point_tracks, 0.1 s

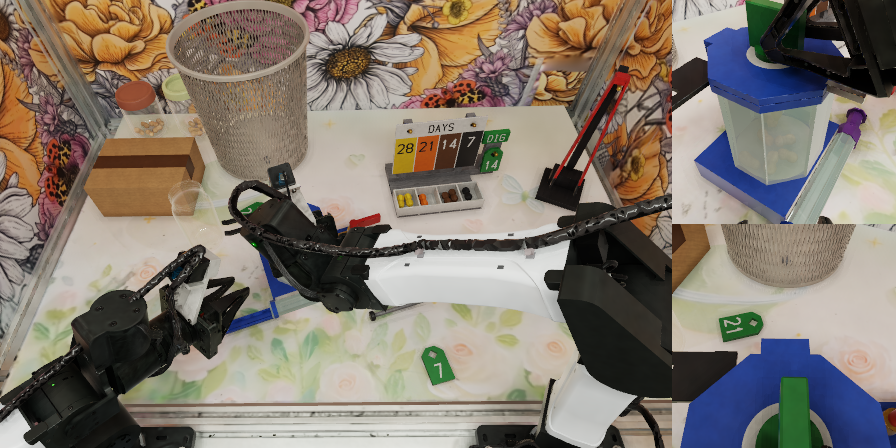R -66 4 688, -25 -32 91, 94 -31 15, 35. L -150 97 656, 60 -41 69, 78 48 -39, 31. Camera 721, -3 -60 -80
0: (308.2, 256.4, 0.578)
1: (276.1, 232.0, 0.684)
2: (310.0, 221.0, 0.692)
10: (163.1, 338.8, 0.573)
11: (246.0, 300.0, 0.646)
12: (221.7, 281.1, 0.665)

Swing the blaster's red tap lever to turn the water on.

0: (337.4, 231.2, 0.541)
1: (286.0, 226.9, 0.640)
2: (316.6, 206.7, 0.655)
10: (163.0, 338.7, 0.573)
11: (245.8, 299.8, 0.646)
12: (221.9, 281.2, 0.665)
